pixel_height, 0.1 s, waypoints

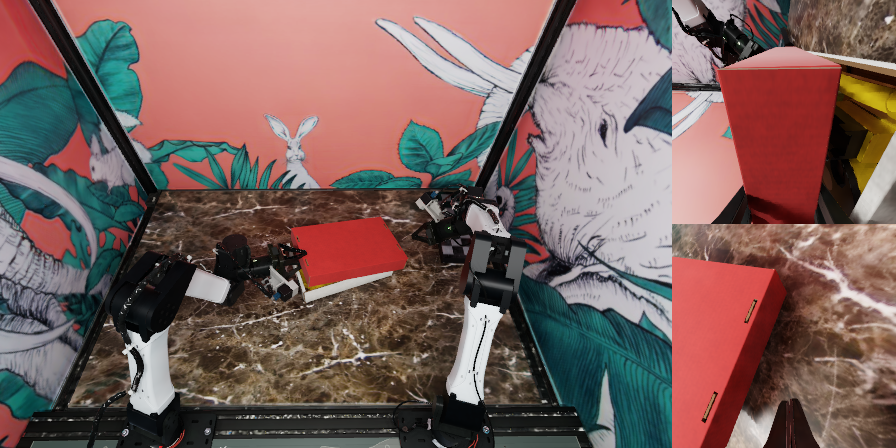R 243 806 623, -67 69 28, 69 44 57, 0. L -89 774 519, 92 17 34, -13 98 -14, 43. Camera 870, 0 77 64, 100 0 0

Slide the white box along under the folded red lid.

R416236064499499500500 L302262086508502503457
